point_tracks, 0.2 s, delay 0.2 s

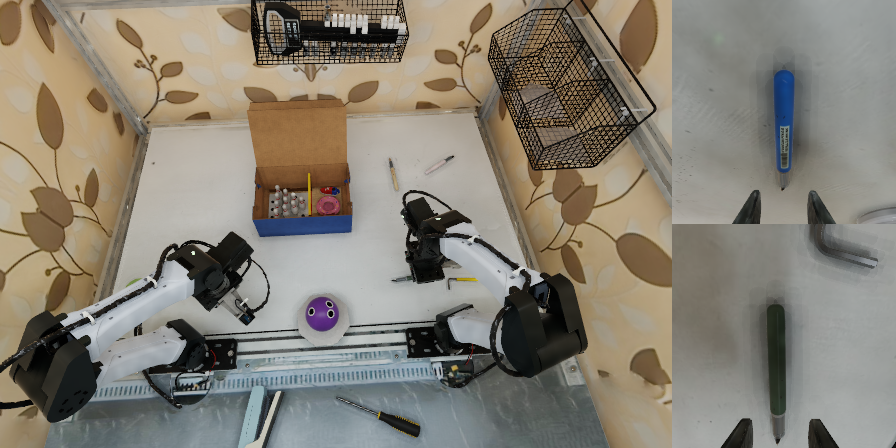R 208 124 888, 0 47 88, 16 87 -47, 32. L -286 164 869, -18 31 93, -67 65 -35, 28. Camera 889, -1 -48 -88
0: (428.4, 254.2, 0.782)
1: (414.9, 263.3, 0.900)
2: (420.5, 282.6, 0.876)
10: (214.6, 282.7, 0.757)
11: (213.6, 297.1, 0.861)
12: (228.9, 283.2, 0.878)

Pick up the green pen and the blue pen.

0: (426.5, 256.3, 0.802)
1: (413.5, 265.1, 0.920)
2: (418.9, 283.6, 0.896)
10: (217.6, 285.5, 0.775)
11: (216.2, 299.6, 0.878)
12: (231.3, 285.7, 0.895)
